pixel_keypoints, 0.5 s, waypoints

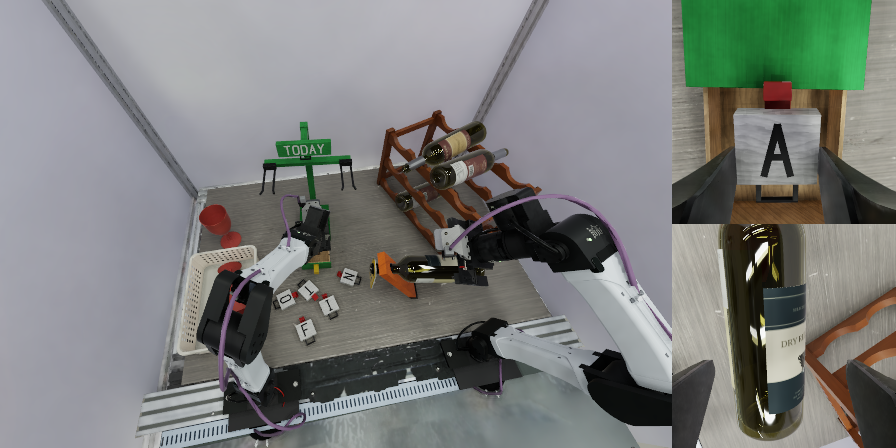R 281 80 613, -51 25 82, 2 -95 30, 87. L -70 64 864, -3 -10 99, 100 -9 2, 49. Camera 824, -1 -54 -84

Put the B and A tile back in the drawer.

R669538500619586498614516502 L478546528489536525471538524
